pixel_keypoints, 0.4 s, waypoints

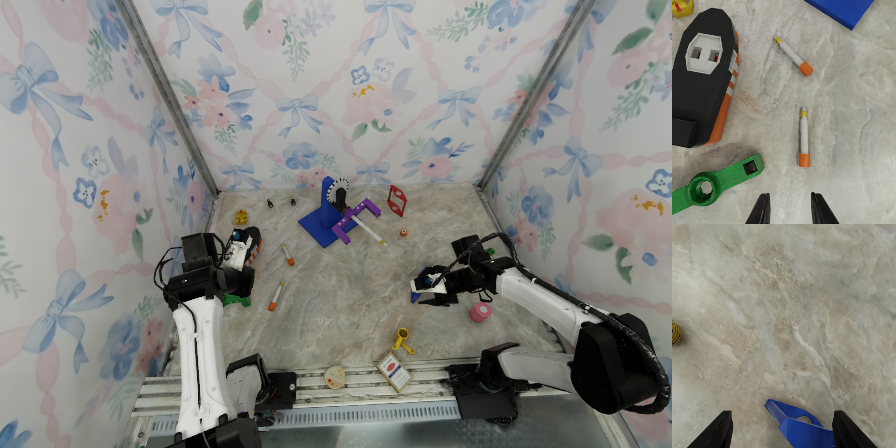R 248 196 814, -63 38 68, -11 -91 41, 59. L -232 133 717, 11 8 99, 98 15 -12, 24. Camera 859, 1 -62 -78

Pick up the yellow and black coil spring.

R622594479595651438578607457 L387585500418579501404576499
